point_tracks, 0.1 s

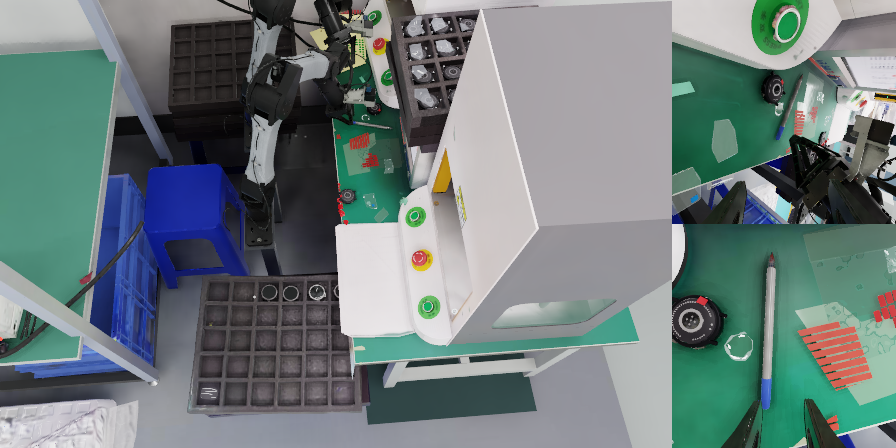R 42 -316 1618, 44 49 75, -14 86 -49, 31. L 37 -483 1620, 40 88 24, 27 14 -95, 58. Camera 1353, 0 -44 -90
0: (332.3, 90.7, 1.528)
1: (351.2, 111.5, 1.631)
2: (349.1, 124.5, 1.606)
10: (332.3, 23.2, 1.591)
11: (352.5, 60.4, 1.583)
12: (344.7, 64.2, 1.657)

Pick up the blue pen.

0: (336.9, 88.8, 1.531)
1: (357.1, 109.0, 1.631)
2: (354.6, 122.1, 1.608)
10: (333.5, 22.1, 1.602)
11: (355.0, 57.1, 1.586)
12: (348.2, 62.6, 1.661)
